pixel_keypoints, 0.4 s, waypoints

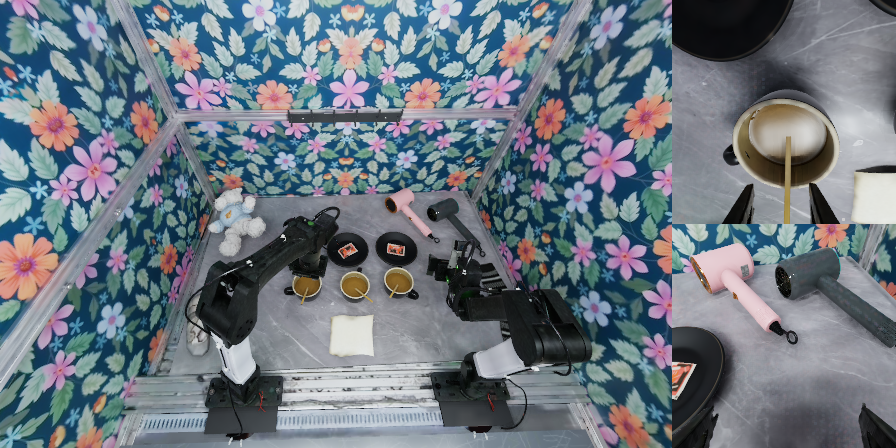R 375 119 935, 8 -44 89, 99 10 -3, 96. L -89 160 850, -12 56 82, 98 21 -1, 35. Camera 876, 0 -64 -77

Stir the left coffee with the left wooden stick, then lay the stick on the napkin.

R620584500 L474573437476596451461591447
